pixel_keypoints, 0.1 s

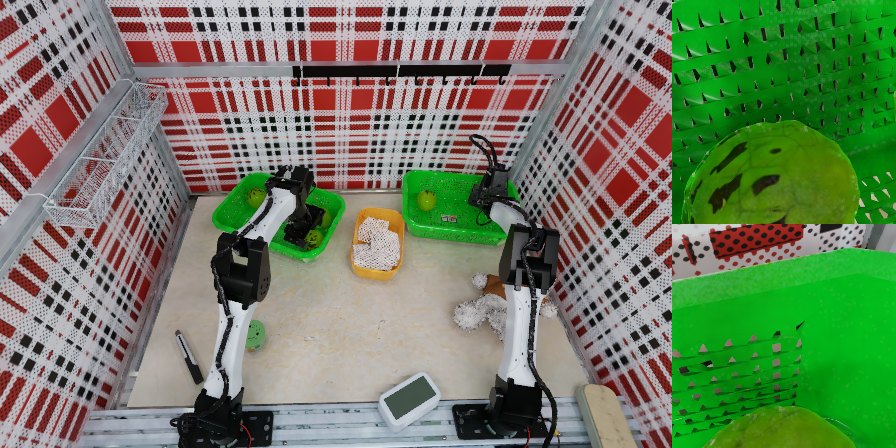R 507 -93 1162, 33 -17 93, 92 31 -26, 60. L -77 31 1038, 20 47 86, 48 -82 33, 82. Camera 883, 0 -65 -76

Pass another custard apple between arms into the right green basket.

R652468519643458513655463522 L466499537485509530470546532
